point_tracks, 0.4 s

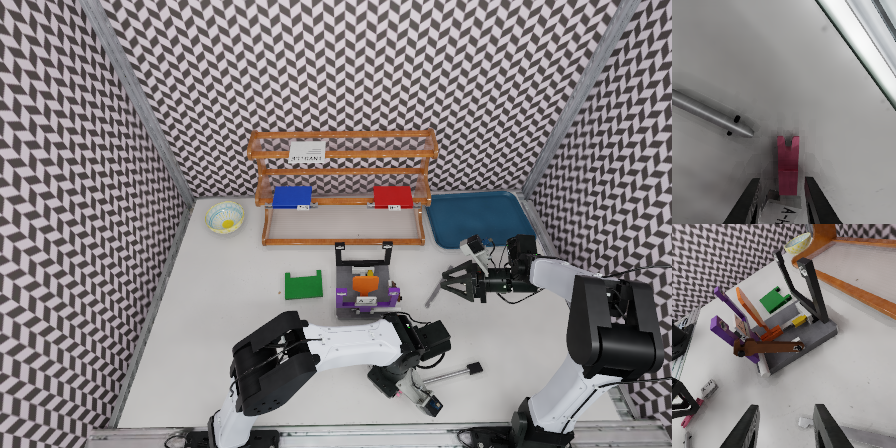R 274 140 866, -91 7 41, 35 -39 85, 40. L 125 358 804, 4 63 78, -70 57 -43, 33. Camera 875, -2 -63 -77
0: (500.0, 280.2, 0.817)
1: (445.6, 287.0, 0.841)
2: (447.6, 274.2, 0.892)
10: (395.2, 363.1, 0.711)
11: (382.9, 388.6, 0.793)
12: (397.5, 371.1, 0.815)

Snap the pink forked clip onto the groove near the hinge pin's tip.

0: (500.0, 280.1, 0.817)
1: (445.5, 287.0, 0.841)
2: (447.6, 274.2, 0.892)
10: (393.8, 364.8, 0.718)
11: (381.1, 389.9, 0.800)
12: (395.4, 372.7, 0.823)
